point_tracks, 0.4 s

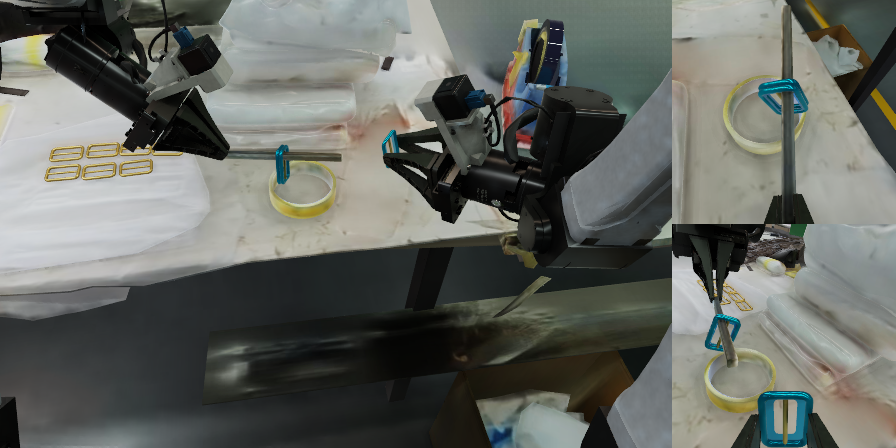R 72 -82 581, -82 -32 48, 53 -75 40, 28. L -140 -89 606, 77 52 37, -18 73 -66, 7. Camera 484, 3 -66 -75
0: (502.4, 180.6, 0.523)
1: (389.3, 166.4, 0.571)
2: (409.3, 137.2, 0.590)
10: (124.8, 85.6, 0.561)
11: (214.2, 156.1, 0.597)
12: (221.8, 141.5, 0.615)

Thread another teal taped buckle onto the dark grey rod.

0: (473.0, 191.7, 0.529)
1: (366.0, 168.6, 0.574)
2: (374.2, 158.2, 0.585)
10: (124.8, 85.9, 0.562)
11: (215.3, 154.3, 0.600)
12: (220.8, 143.7, 0.613)
